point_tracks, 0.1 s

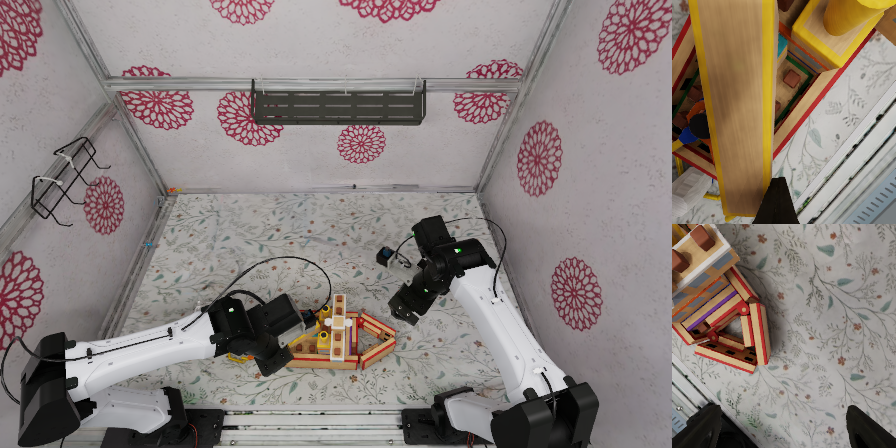R 160 167 762, -22 46 86, 63 -61 49, 91. L -126 293 765, 19 51 84, 54 66 -52, 0. Camera 890, -1 -63 -77
0: (431.7, 281.3, 0.659)
1: (393.6, 316.5, 0.735)
2: (419.4, 281.2, 0.789)
10: (260.1, 342.0, 0.665)
11: (282.3, 357.4, 0.760)
12: (278.2, 349.8, 0.770)

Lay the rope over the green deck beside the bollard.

0: (431.5, 281.4, 0.659)
1: (393.4, 316.8, 0.735)
2: (419.4, 281.2, 0.789)
10: (249.5, 334.0, 0.679)
11: (271.7, 352.0, 0.772)
12: (268.2, 344.5, 0.783)
